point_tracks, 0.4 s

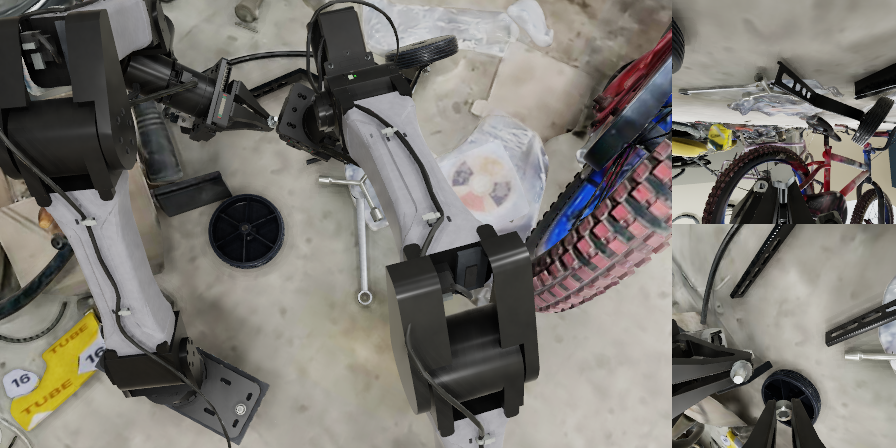R -49 -119 763, -40 1 92, 86 35 37, 12. L -100 -142 791, 82 29 49, 17 -95 27, 7. Camera 851, 0 -26 -97
0: (335.3, 119.5, 0.653)
1: (289.1, 130.8, 0.757)
2: (310.1, 140.6, 0.769)
10: (182.6, 88.2, 0.732)
11: (266.5, 114.1, 0.795)
12: (262.6, 131.4, 0.788)

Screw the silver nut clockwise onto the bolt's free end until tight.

0: (331.0, 99.0, 0.644)
1: (279.6, 112.5, 0.743)
2: (293.1, 116.8, 0.753)
10: (182.6, 88.2, 0.732)
11: (266.0, 116.4, 0.794)
12: (263.1, 129.2, 0.788)
